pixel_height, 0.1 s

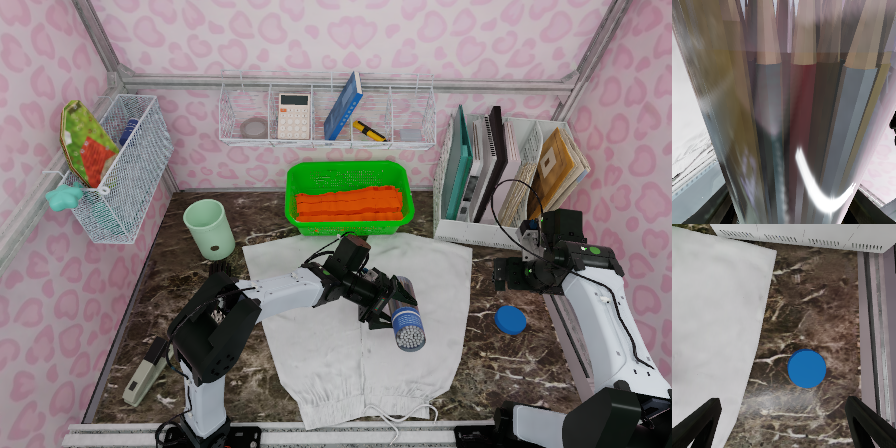R 393 695 417, 4 91 41, 100 0 -9, 92. L 147 742 360, 88 40 -26, 48 -79 39, 67. Camera 876, -1 77 64, 100 1 0

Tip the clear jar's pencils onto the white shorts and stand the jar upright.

R516279180500500500501 L403314123485501505495
